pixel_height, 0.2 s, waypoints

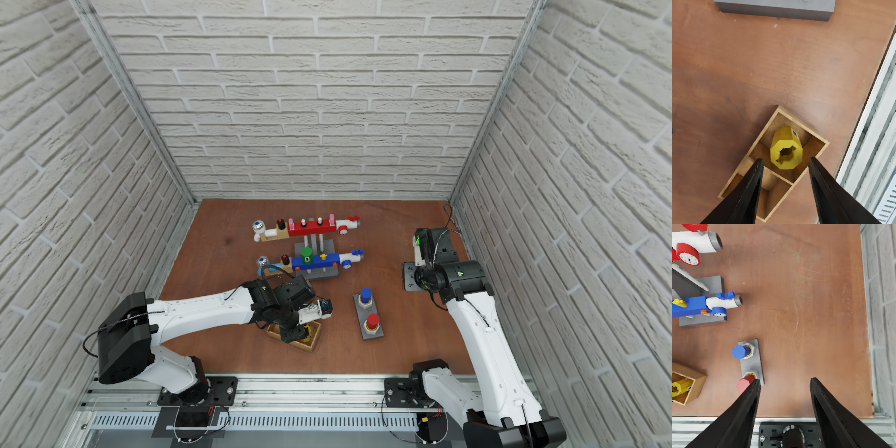R 211 654 369, 0 86 50, 100 0 0, 50. L -100 811 289, 27 96 8, 26 1 -97, 45. Camera 889, 0 77 64, 100 0 0

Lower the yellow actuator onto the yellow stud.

R416276235500500500501 L303329067499500502499
